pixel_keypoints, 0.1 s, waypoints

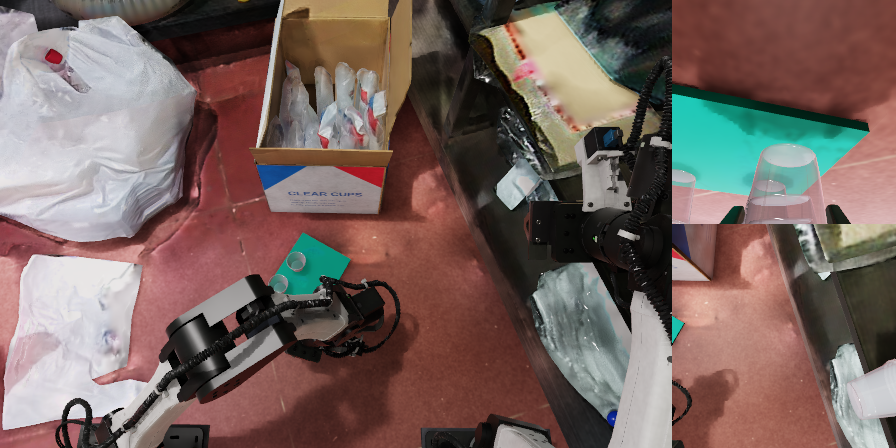R 292 0 639, 1 -12 99, 100 -1 -1, 94. L -80 211 996, -39 22 89, -26 91 -34, 37. Camera 1055, 0 -39 -92

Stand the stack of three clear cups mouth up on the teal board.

R782520500 L479660511451682508459645506
